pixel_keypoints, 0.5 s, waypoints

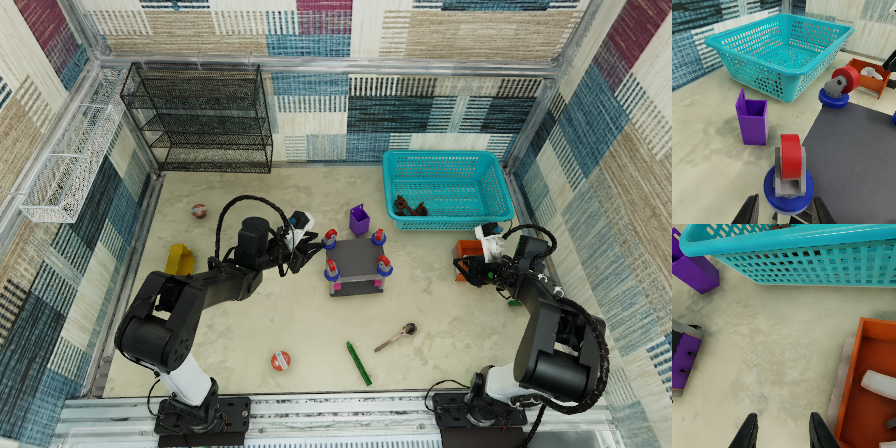R 322 97 1025, -49 -17 85, 87 -2 49, 31. L -48 43 990, 80 -23 56, 54 67 -50, 30. Camera 982, 1 -57 -82

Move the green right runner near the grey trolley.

R679566477636553497653572485 L438545500485535502477516498
